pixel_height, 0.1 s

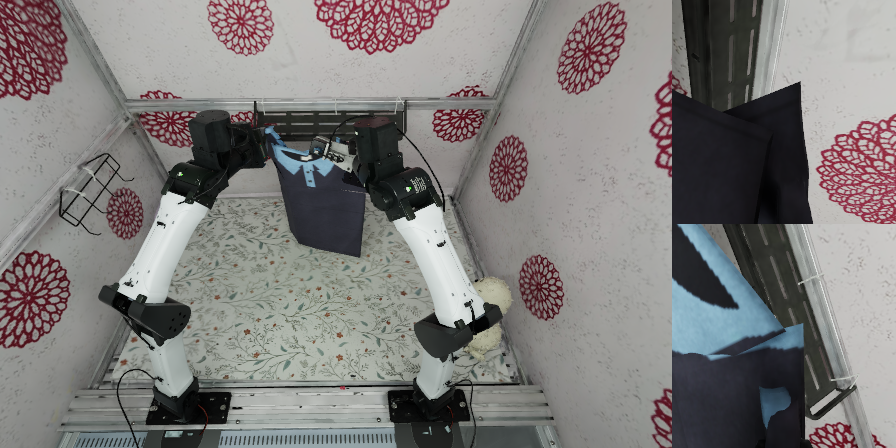R 45 390 554, -17 32 93, 32 -88 36, 12. L -177 389 627, 29 16 94, -18 -96 22, 11. Camera 875, 0 76 65, 100 0 0

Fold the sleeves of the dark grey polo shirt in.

R355151487501500501488 L263133486500500500489
